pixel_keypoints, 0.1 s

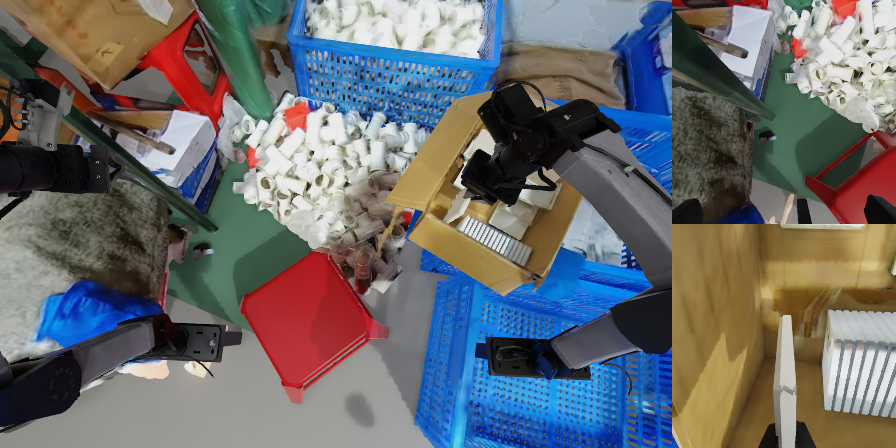R 271 -59 667, -11 27 96, 84 53 -5, 9. L -399 -95 538, 2 -21 98, 100 5 -1, 92. Camera 803, -2 -31 -95

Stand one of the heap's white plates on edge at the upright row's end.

R665438527629465525637473525 L185418500
